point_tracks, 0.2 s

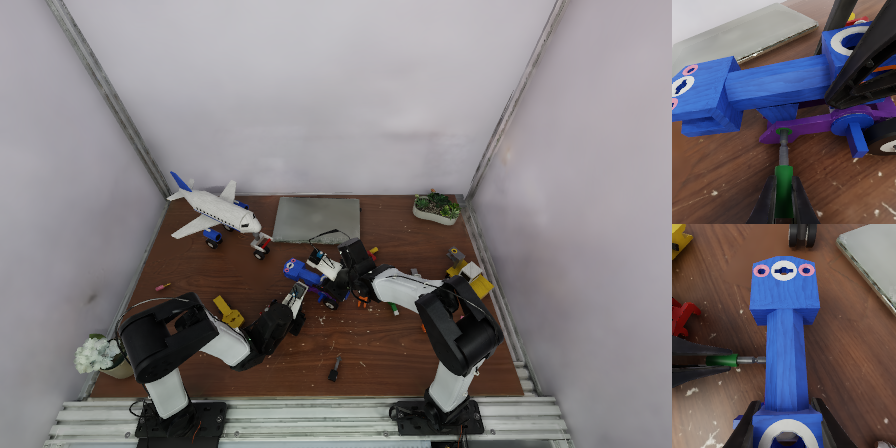R -37 167 924, -63 19 75, 45 -70 56, 36. L -109 223 929, 33 -36 87, 87 48 -13, 12. Camera 896, 1 -63 -78
0: (351.0, 279.1, 0.834)
1: (318.7, 289.5, 0.908)
2: (327.7, 274.1, 0.939)
10: (278.4, 327.1, 0.824)
11: (303.4, 303.5, 0.927)
12: (294.0, 297.9, 0.931)

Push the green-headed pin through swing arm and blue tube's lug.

0: (351.1, 279.1, 0.834)
1: (319.9, 287.7, 0.912)
2: (326.5, 276.2, 0.935)
10: (279.7, 325.8, 0.827)
11: (302.4, 301.3, 0.931)
12: (296.6, 297.8, 0.934)
